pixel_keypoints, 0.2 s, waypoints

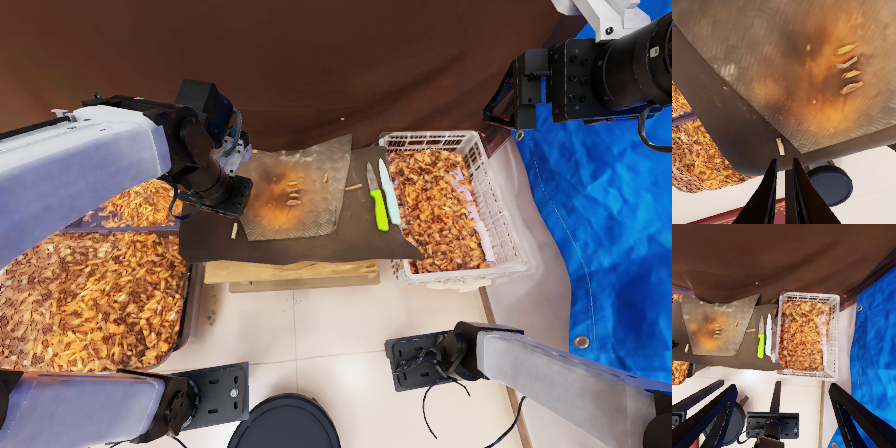R 228 -135 316, -15 -10 98, 98 -12 14, 95. L -197 -33 510, -5 27 96, 97 26 -2, 18. Camera 549, 7 -40 -91

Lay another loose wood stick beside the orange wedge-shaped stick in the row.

R830253500 L373456572408495555386495549
